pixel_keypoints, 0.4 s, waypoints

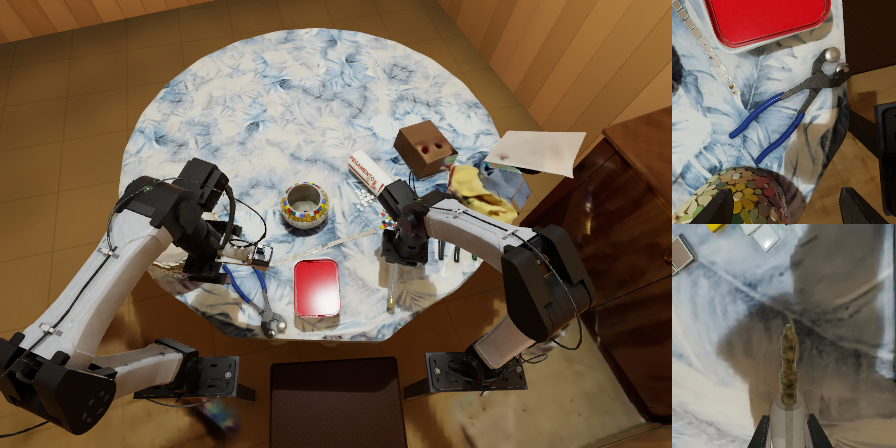R 141 88 896, -12 47 88, 98 19 3, 21. L -203 79 722, 19 46 87, -17 88 -43, 64. Camera 867, 2 -46 -89

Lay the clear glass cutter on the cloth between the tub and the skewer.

R573523500552553500566556500 L349516447391587452389520461
